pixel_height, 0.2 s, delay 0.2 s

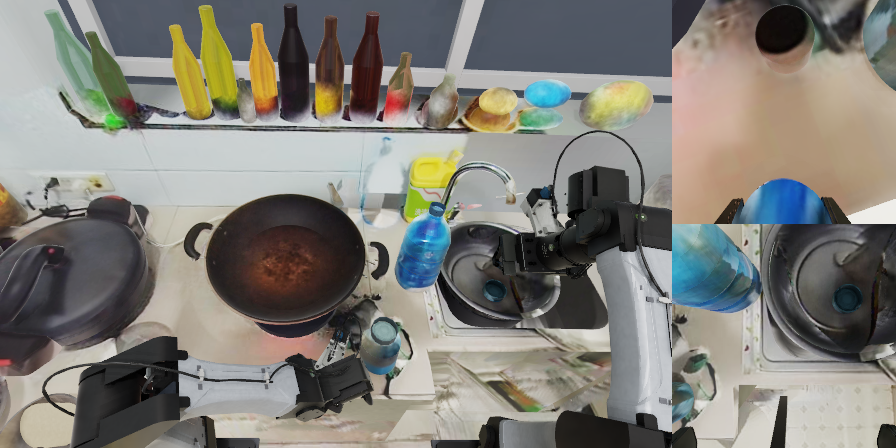R 364 517 378, -3 90 44, 100 3 2, 92. L 7 788 251, 13 88 46, 93 5 -36, 40. Camera 988, 3 75 66, 100 -3 0

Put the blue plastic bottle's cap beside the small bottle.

R521261471 L333372204500496496460
